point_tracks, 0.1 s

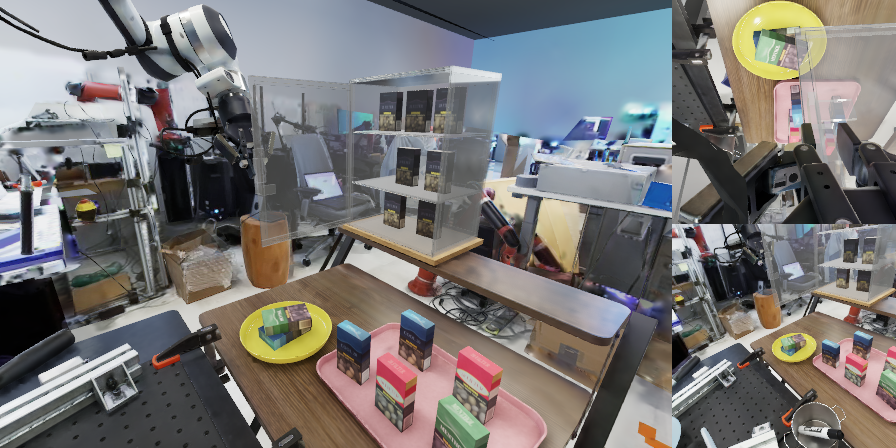R -168 -112 679, 36 92 -15, 78 -22 58, 22. Camera 427, 0 -95 -32
0: (239.2, 122.1, 0.696)
1: (247.8, 172.5, 0.666)
2: (266.2, 170.2, 0.691)

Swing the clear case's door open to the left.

0: (241.3, 121.1, 0.720)
1: (250.3, 170.2, 0.697)
2: (259.1, 169.5, 0.708)
